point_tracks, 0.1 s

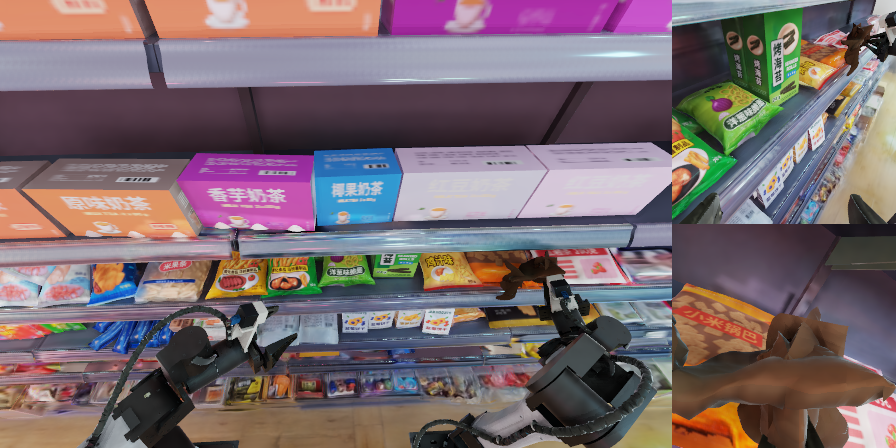R 559 152 723, 9 -72 68, 86 -29 -42, 13. L -114 213 586, 78 -30 55, 61 57 -55, 75. Camera 731, 0 -69 -73
0: (570.5, 326.1, 0.641)
1: (540.8, 282.8, 0.730)
2: (555.5, 280.3, 0.716)
10: (226.4, 355.3, 0.521)
11: (294.1, 341.5, 0.560)
12: (271.9, 307.2, 0.612)

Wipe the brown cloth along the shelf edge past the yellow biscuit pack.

0: (568.9, 323.5, 0.627)
1: (546.7, 275.6, 0.701)
2: (559.7, 275.5, 0.691)
10: (226.4, 355.3, 0.521)
11: (294.1, 341.6, 0.560)
12: (271.9, 307.1, 0.612)
